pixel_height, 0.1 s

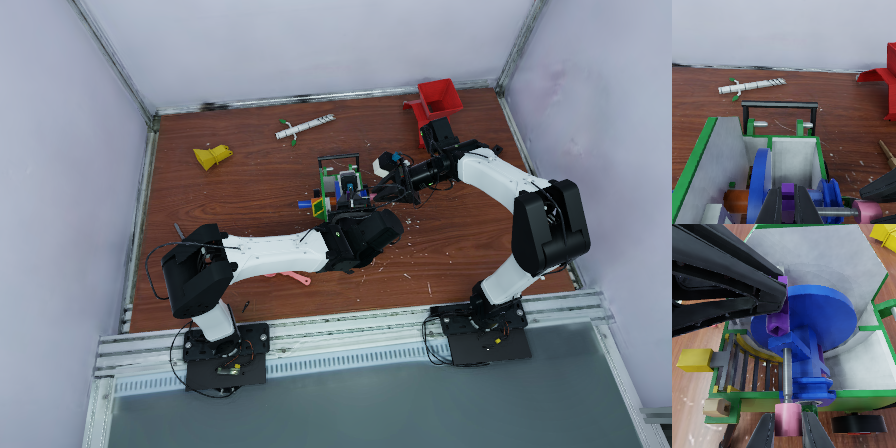R 84 782 484, -85 52 -10, -9 4 100, 14. L 12 746 461, -10 31 95, 99 -3 11, 6. Camera 936, -2 89 46, 100 2 0

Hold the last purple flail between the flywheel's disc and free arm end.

R378194154500500500486 L348196196499500502494
